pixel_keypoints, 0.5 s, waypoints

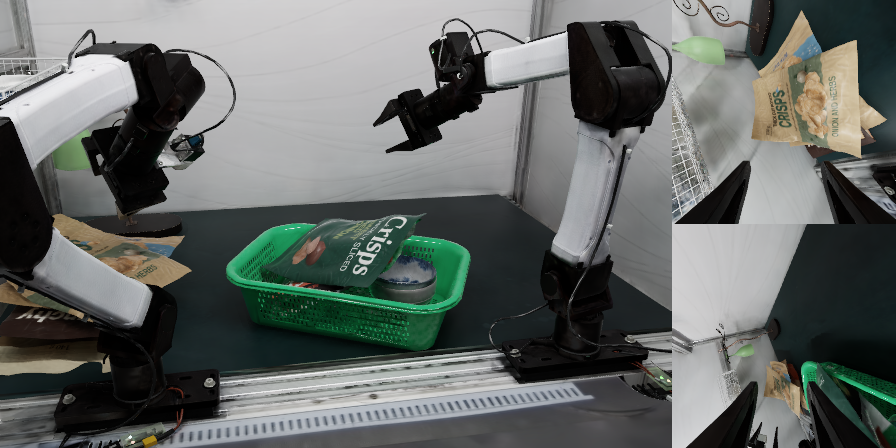R 95 -166 1120, -70 32 64, 42 91 1, 48. L -317 -47 847, -54 46 71, 52 84 -15, 69. Camera 507, 0 -93 -36

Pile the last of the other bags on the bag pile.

done
